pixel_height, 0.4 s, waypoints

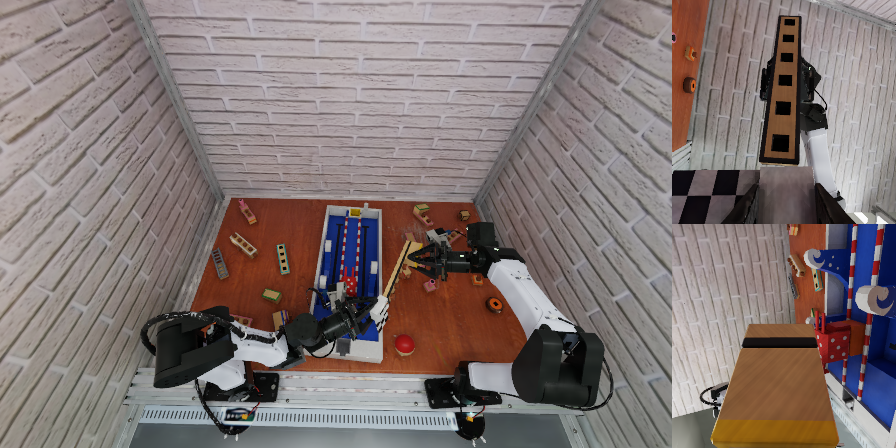R 217 645 393, -94 28 20, 27 96 -10, 31. L 102 657 270, 89 -16 43, -25 -95 17, 37. Camera 890, 1 78 63, 100 -1 0

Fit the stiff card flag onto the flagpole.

R412261244500500500469 L374305230501500501463
